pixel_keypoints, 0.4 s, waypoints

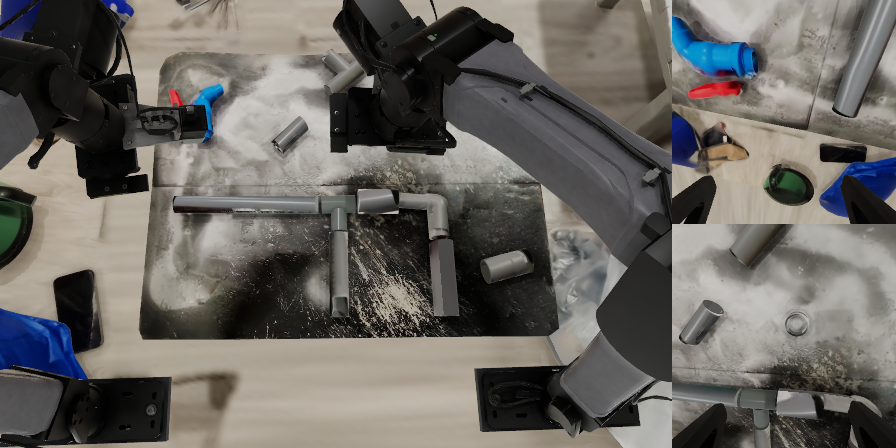R 53 -112 662, -14 9 99, 99 1 14, 91. L -259 -96 655, 0 9 100, 15 98 -9, 91. Camera 712, 2 -26 -97

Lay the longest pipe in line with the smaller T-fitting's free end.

R565328500496369499584374500 L254341497306445500295313495
